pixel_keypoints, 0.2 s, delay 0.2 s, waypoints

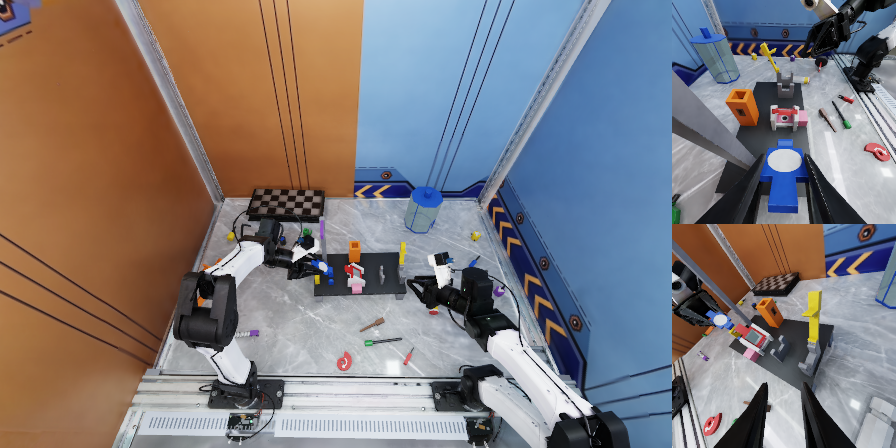R 233 169 822, -62 -23 75, 78 -15 60, 33. L -52 129 858, 91 25 33, 3 75 -66, 39. Camera 897, -1 -64 -77

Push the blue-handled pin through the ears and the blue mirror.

R626614521596582563613587536 L446550509484567525484559494
